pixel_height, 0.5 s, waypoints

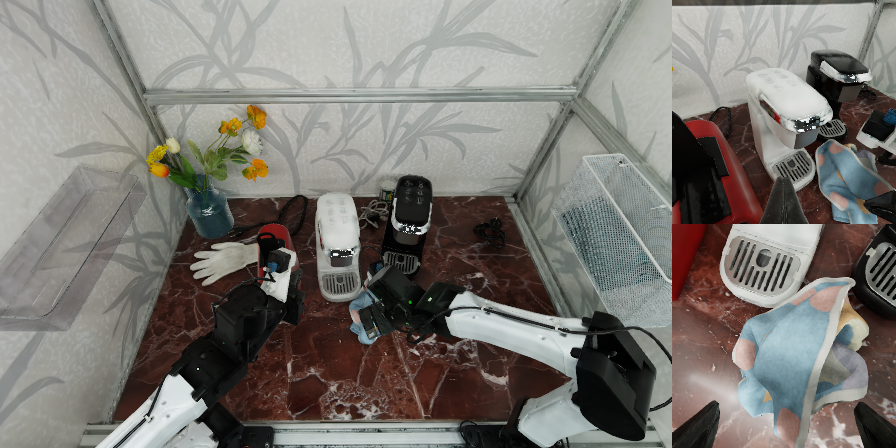R 106 753 366, -21 87 44, 90 0 43, 96. L -85 596 370, 40 26 88, 91 0 -42, 0. Camera 861, -1 76 65, 100 1 0

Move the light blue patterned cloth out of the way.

R378310051500500500501 L297276264499500501500
